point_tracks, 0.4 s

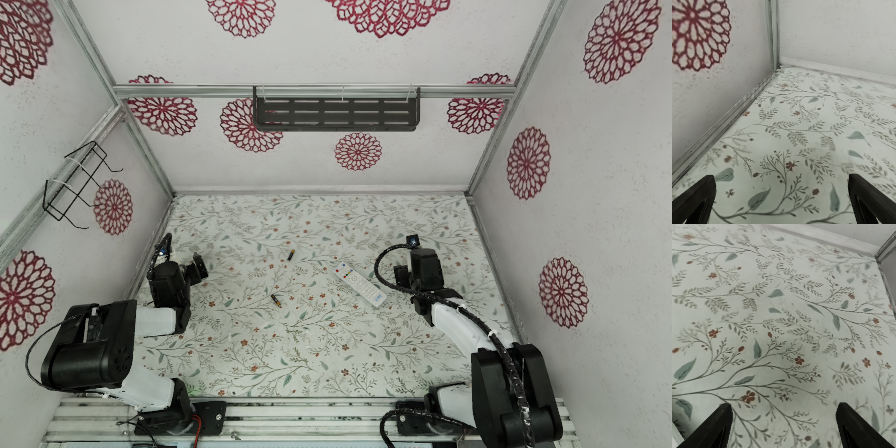R 225 126 908, 10 -18 98, 97 -18 -13, 76. L -457 111 928, -38 -46 80, 92 -31 26, 93. Camera 887, 0 -64 -77
0: (422.1, 283.6, 0.791)
1: (398.3, 271.1, 0.914)
2: (432.2, 265.6, 0.902)
10: (178.3, 287.6, 0.832)
11: (199.0, 255.5, 0.943)
12: (158.4, 268.7, 0.914)

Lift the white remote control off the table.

0: (404.6, 273.8, 0.792)
1: (382.3, 280.8, 0.909)
2: (413.0, 267.5, 0.911)
